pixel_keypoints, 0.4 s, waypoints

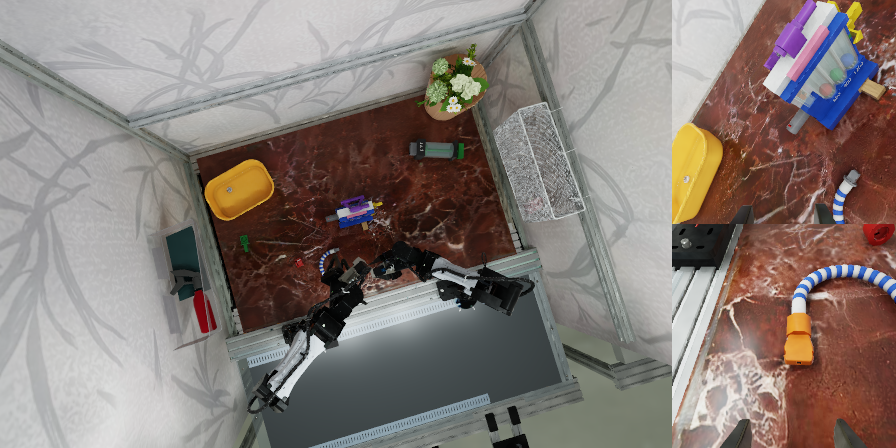R 140 172 1312, -77 33 55, -34 -94 8, 45. L 12 117 1143, 2 -77 64, 72 45 53, 31. Camera 1378, 0 -5 -100

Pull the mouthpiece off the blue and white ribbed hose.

R557560511533585509526555508 L500612489510570494494560501
